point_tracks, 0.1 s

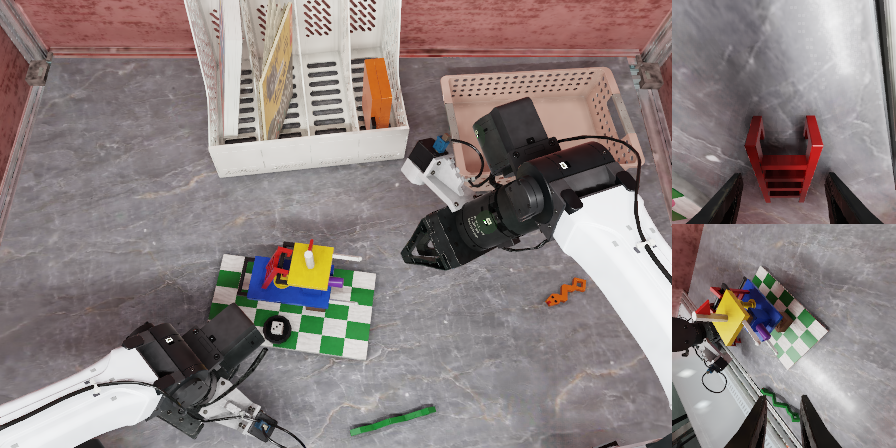R 102 34 703, -60 34 72, 69 -23 68, 25. L -188 241 805, -7 37 93, -48 80 -36, 63. Camera 847, -1 -42 -91
0: (495.6, 217.7, 0.617)
1: (406.9, 255.8, 0.688)
2: (428.3, 246.2, 0.719)
10: (190.2, 383.8, 0.694)
11: (187.6, 420.0, 0.790)
12: (220.6, 367.2, 0.820)

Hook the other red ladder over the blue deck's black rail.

0: (495.6, 217.7, 0.617)
1: (406.9, 255.8, 0.688)
2: (428.4, 246.1, 0.719)
10: (190.0, 383.5, 0.694)
11: (195.4, 407.0, 0.797)
12: (212.7, 379.3, 0.813)
